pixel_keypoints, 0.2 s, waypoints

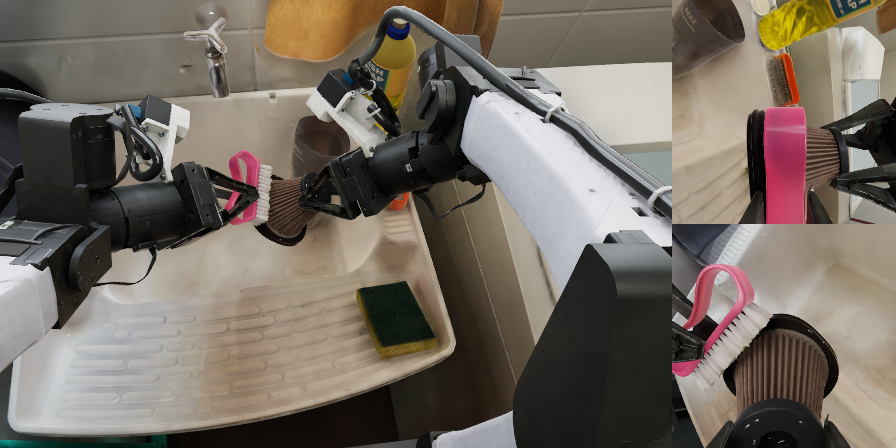R -19 -36 548, -79 21 58, 48 -38 79, 46. L -106 -29 527, 66 -19 73, 68 -27 -68, 22. Camera 870, 10 -47 -88

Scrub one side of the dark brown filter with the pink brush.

R577408498483455535492450470 L320517429419460473407468442
